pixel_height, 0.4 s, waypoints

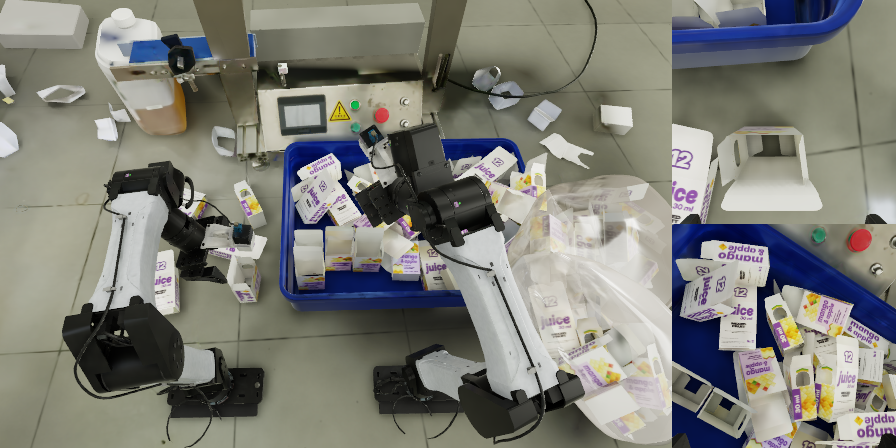R 109 541 388, -12 74 66, 84 -28 46, 94. L -211 688 299, 42 91 -7, -5 -5 -100, 79. Camera 875, 2 87 49, 100 -2 0

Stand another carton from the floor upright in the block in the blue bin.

R361199307488484498501 L219241198512479494501
